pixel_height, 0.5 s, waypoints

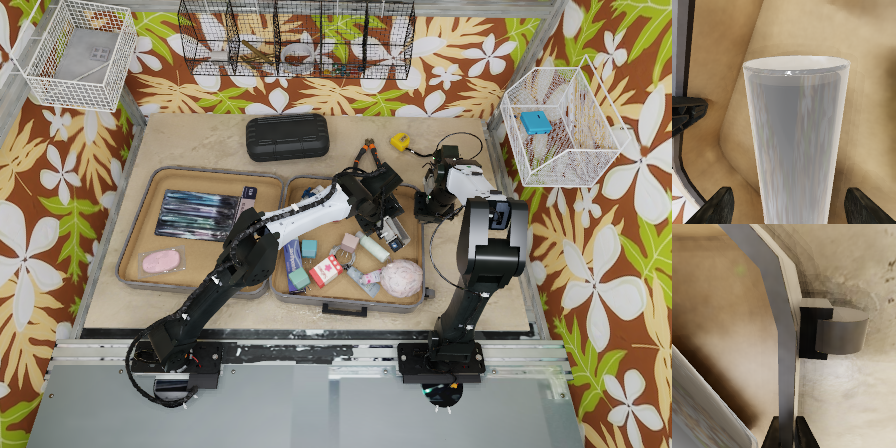R 252 906 504, -15 99 7, 98 15 -8, 9. L 153 895 498, 44 87 22, -79 49 -37, 68. Camera 958, 2 88 47, 100 -2 0

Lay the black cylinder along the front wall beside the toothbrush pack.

R422220052500500500496 L387222040498499502499
